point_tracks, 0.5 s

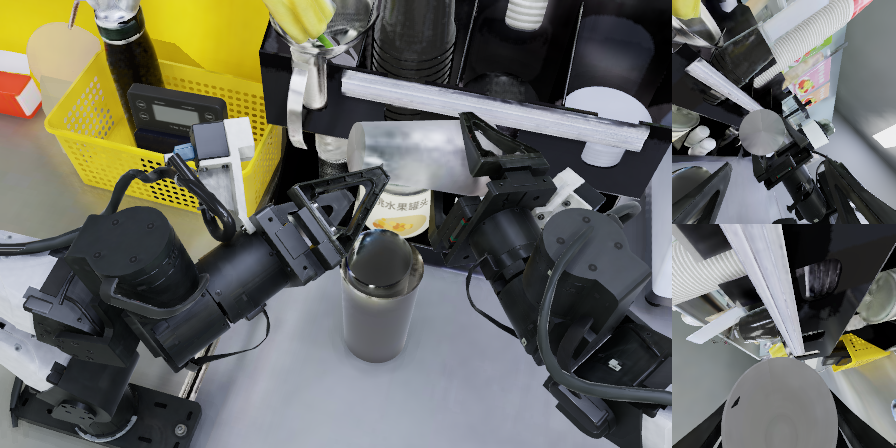R 109 -66 638, -32 -78 53, -26 61 75, 65. L 15 -26 580, 77 -57 27, 26 -12 -96, 91. Camera 770, 0 -59 -81
0: (517.0, 258.9, 0.575)
1: (475.5, 116.9, 0.606)
2: (438.9, 182.3, 0.670)
10: (235.3, 279.9, 0.547)
11: (374.8, 181.0, 0.526)
12: (336.6, 202.6, 0.633)

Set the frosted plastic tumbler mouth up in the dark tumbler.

0: (507.1, 256.4, 0.566)
1: (447.5, 121.9, 0.602)
2: (437.8, 178.0, 0.663)
10: (161.9, 330.3, 0.542)
11: (315.3, 267.1, 0.512)
12: (290.3, 258.2, 0.621)
